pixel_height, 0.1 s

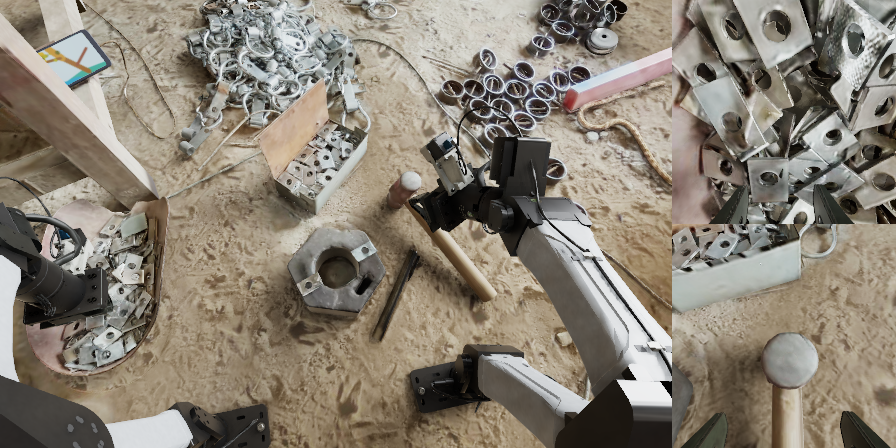R 172 565 316, -42 72 55, 80 1 60, 70. L -407 602 111, -10 99 -6, 95 11 28, 43. Camera 682, 0 91 41, 100 0 0

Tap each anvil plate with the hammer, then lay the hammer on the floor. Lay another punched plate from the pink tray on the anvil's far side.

R429193117500500500501 L089312082499500503501
